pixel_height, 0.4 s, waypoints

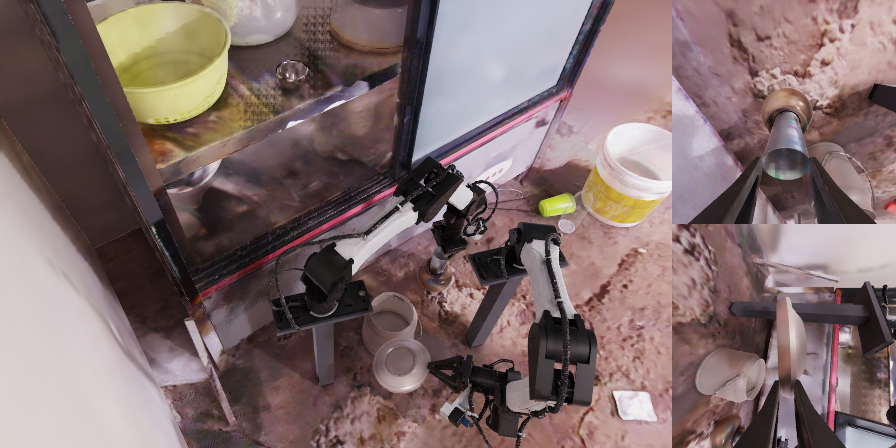R 225 1143 419, -91 24 33, -23 -97 8, 15. L 319 1241 813, -1 100 -1, 30 -1 -95, 48. Camera 1423, 0 81 59, 100 0 0

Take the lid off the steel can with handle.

R433369281500500500496 L441239307502503499456
